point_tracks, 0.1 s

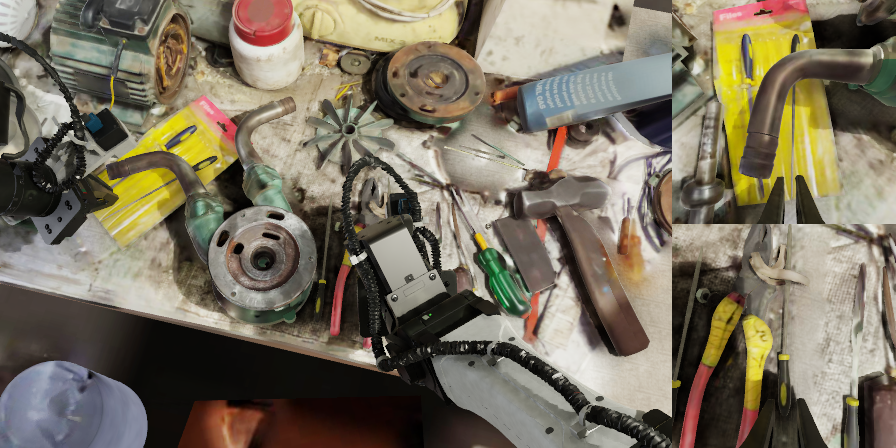R 72 72 816, -3 -12 99, 100 -6 2, 16. L -269 -33 829, 46 3 89, 56 76 -32, 9. Camera 806, 0 -38 -93
0: (412.2, 312.2, 0.697)
1: (382.8, 288.1, 0.816)
2: (414.1, 286.2, 0.817)
10: (16.8, 188.1, 0.723)
11: (110.8, 204.9, 0.825)
12: (99.5, 186.5, 0.834)

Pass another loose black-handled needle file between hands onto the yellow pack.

0: (409.6, 311.1, 0.711)
1: (380.9, 288.1, 0.830)
2: (411.5, 286.2, 0.831)
10: (11.1, 189.9, 0.713)
11: (110.2, 204.7, 0.812)
12: (100.0, 186.3, 0.821)
